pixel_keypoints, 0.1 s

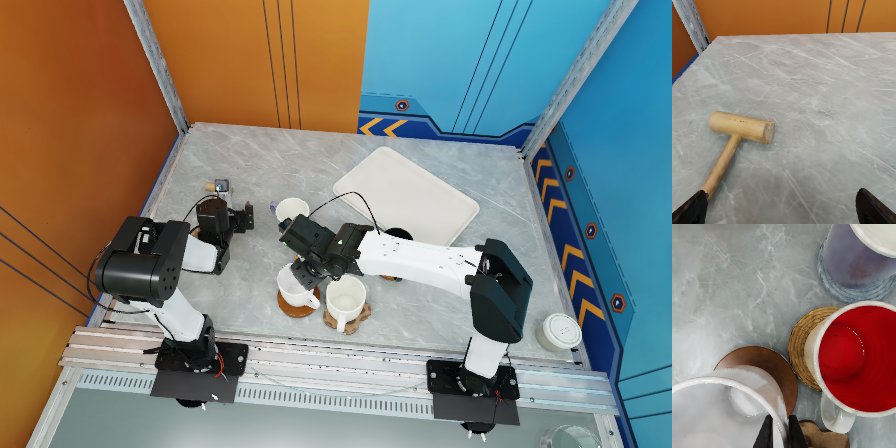R -67 101 838, -34 22 91, 71 -57 40, 9. L -288 -51 991, -8 -54 84, 99 1 11, 93. Camera 867, 3 -56 -83

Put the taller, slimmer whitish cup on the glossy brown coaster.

R487559511463579505479559515 L387509500
